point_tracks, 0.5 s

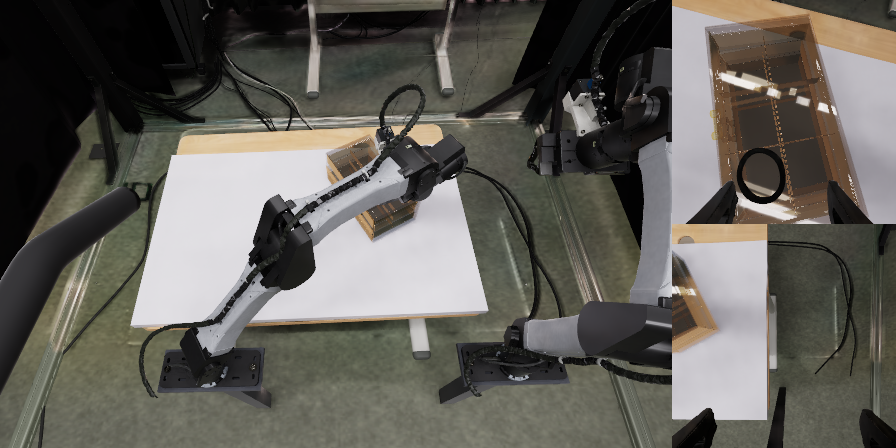R 389 -107 663, -1 4 100, 100 -2 1, 93. L 113 -93 845, -15 -13 98, 95 -30 11, 62. Camera 842, -2 -51 -86
0: (609.7, 145.3, 0.543)
1: (527.2, 163.3, 0.662)
2: (591.7, 162.0, 0.663)
10: (404.7, 183.8, 0.727)
11: (404.0, 177.1, 0.849)
12: (369.7, 187.6, 0.841)

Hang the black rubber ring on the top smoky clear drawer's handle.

10: (401.5, 185.3, 0.728)
11: (396.8, 178.0, 0.851)
12: (363.1, 188.1, 0.836)
